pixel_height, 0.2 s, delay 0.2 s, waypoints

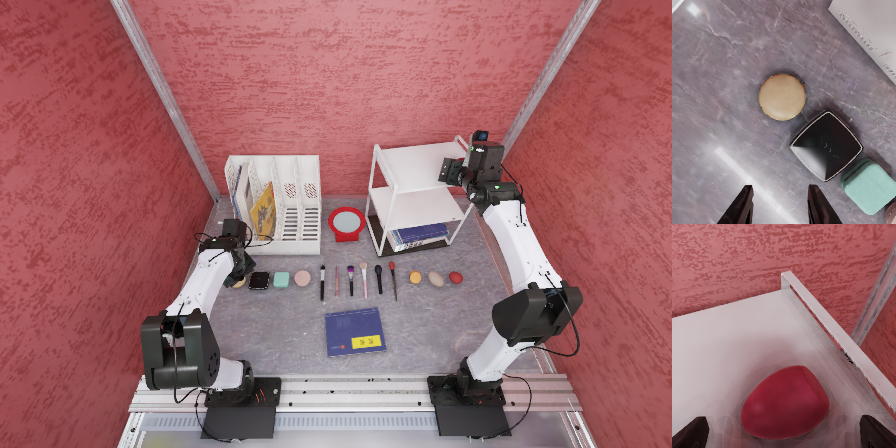R 372 512 630, 19 41 89, 98 1 -21, 88. L -306 757 409, -25 94 24, 69 0 72, 32. Camera 884, 0 78 63, 100 0 0

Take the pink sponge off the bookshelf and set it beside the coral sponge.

R460165364501499499501 L237275127500500500499
